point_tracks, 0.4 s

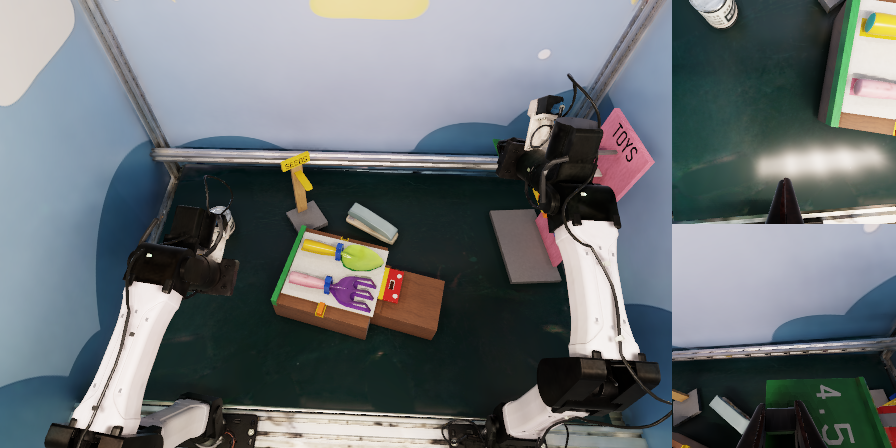R 336 -152 781, -11 -51 85, 98 8 18, 18. L -231 110 808, 6 21 98, 99 11 -8, 0. Camera 963, -1 -56 -83
0: (540.9, 170.9, 0.678)
1: (498.4, 145.6, 0.777)
2: (515.9, 147.8, 0.784)
10: (198.8, 273.0, 0.691)
11: (226.8, 278.9, 0.808)
12: (217.3, 277.8, 0.809)

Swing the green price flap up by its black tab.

0: (541.8, 170.8, 0.677)
1: (492.6, 144.4, 0.774)
2: (522.8, 148.2, 0.785)
10: (198.8, 273.0, 0.691)
11: (226.8, 278.9, 0.808)
12: (217.3, 277.7, 0.809)
